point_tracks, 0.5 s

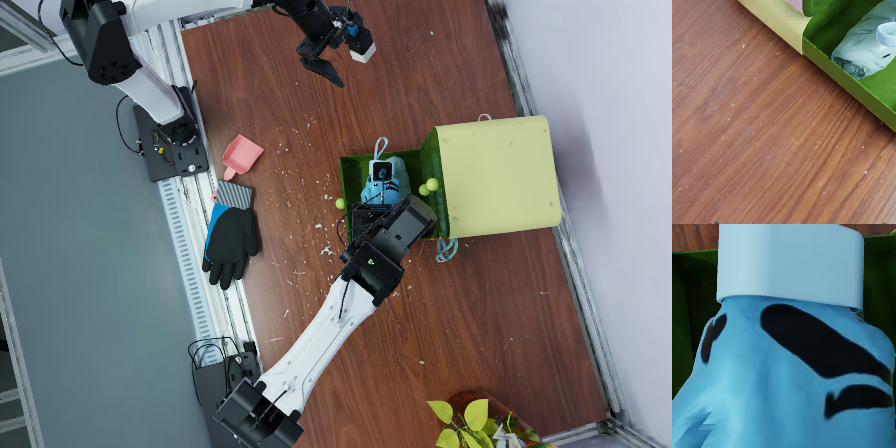R 86 -32 791, 8 -44 89, 100 2 -8, 50. L 25 -294 754, 57 45 69, -61 79 0, 64. Camera 915, -1 -6 -100
0: (381.2, 236.8, 0.684)
1: (362.3, 207.4, 0.794)
2: (398.1, 208.1, 0.788)
10: (309.7, 14.5, 0.672)
11: (335.6, 84.0, 0.754)
12: (363.2, 48.6, 0.754)

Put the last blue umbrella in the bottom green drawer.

0: (383.2, 225.7, 0.694)
1: (367.6, 197.2, 0.800)
2: (382.0, 195.6, 0.799)
10: (306.9, 17.6, 0.669)
11: (331.9, 88.5, 0.749)
12: (359.7, 53.9, 0.753)
